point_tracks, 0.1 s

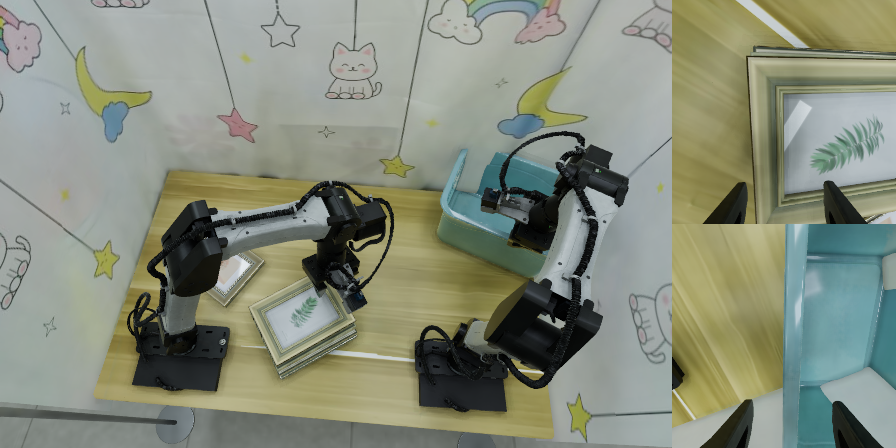R 373 16 836, -10 28 96, 43 -85 29, 54. L -14 136 874, -4 70 71, -86 34 -39, 49. Camera 955, 1 -46 -89
0: (552.3, 214.0, 0.722)
1: (511.2, 247.1, 0.825)
2: (522.0, 216.4, 0.847)
10: (331.5, 250.6, 0.788)
11: (315.6, 293.7, 0.860)
12: (343.3, 280.8, 0.887)

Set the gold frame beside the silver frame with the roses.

0: (552.3, 214.1, 0.722)
1: (511.2, 247.1, 0.826)
2: (522.0, 216.4, 0.847)
10: (334.5, 254.2, 0.812)
11: (320.0, 295.0, 0.887)
12: (347.3, 282.1, 0.912)
